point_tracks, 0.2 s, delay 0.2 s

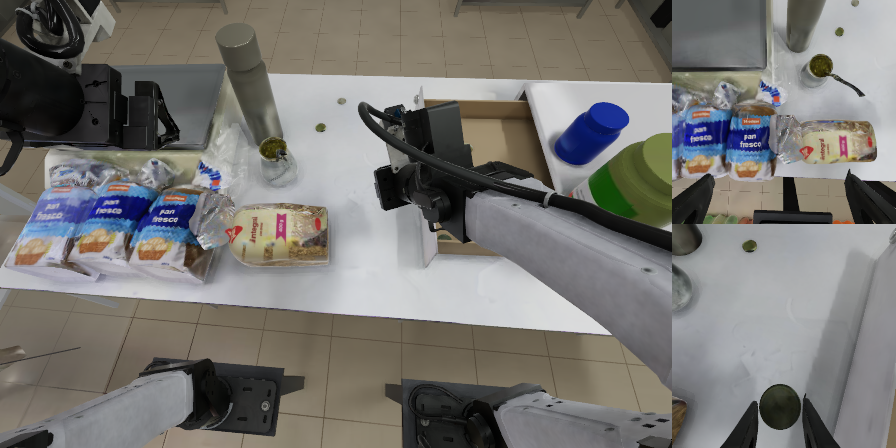R 97 -81 550, -18 -22 96, 95 -29 12, 29. L -232 -103 342, 6 -3 100, 100 3 -6, 92. Camera 566, -3 -44 -90
0: (419.3, 185.5, 0.435)
1: (377.0, 182.9, 0.547)
2: (402.4, 175.4, 0.553)
10: (7.6, 87.1, 0.222)
11: (177.4, 132.8, 0.338)
12: (81.9, 131.1, 0.345)

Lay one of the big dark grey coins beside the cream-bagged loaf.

0: (397.8, 216.0, 0.461)
1: (350.6, 215.6, 0.564)
2: (369.3, 202.9, 0.576)
10: (7.3, 86.9, 0.222)
11: (177.3, 132.6, 0.338)
12: (81.8, 130.9, 0.345)
